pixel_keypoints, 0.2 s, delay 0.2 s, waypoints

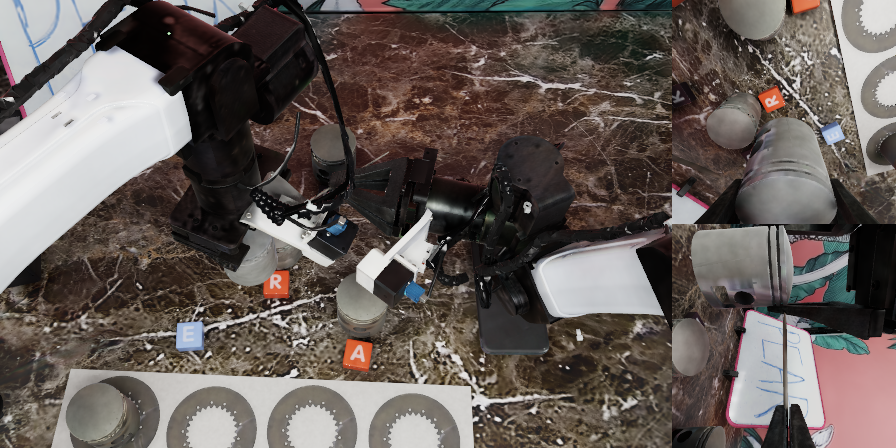R 7 -40 657, -97 -21 15, -1 -53 -85, 2. L -92 11 628, 1 49 87, -41 80 -44, 58. Camera 713, -2 -48 -88

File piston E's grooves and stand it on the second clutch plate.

R616484494501456491501441497 L389415500399540514418495486
